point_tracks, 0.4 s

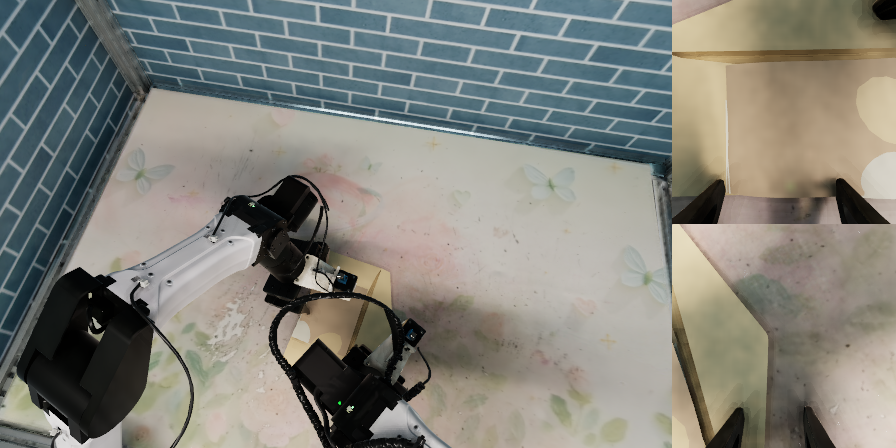R 66 233 714, 22 -2 98, 77 62 -16, 40. L -40 115 764, 38 52 77, -38 84 -38, 80. Camera 763, 0 -42 -91
0: (364.5, 393.8, 0.597)
1: (361.8, 352.4, 0.718)
2: (390.0, 376.7, 0.709)
10: (281.4, 258.2, 0.672)
11: (302.2, 314.8, 0.745)
12: (324.6, 264.2, 0.783)

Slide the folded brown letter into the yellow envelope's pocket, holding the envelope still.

0: (364.1, 394.5, 0.609)
1: (361.5, 354.1, 0.731)
2: (389.3, 379.0, 0.721)
10: (281.9, 259.1, 0.668)
11: (301.2, 317.3, 0.739)
12: (324.4, 266.6, 0.779)
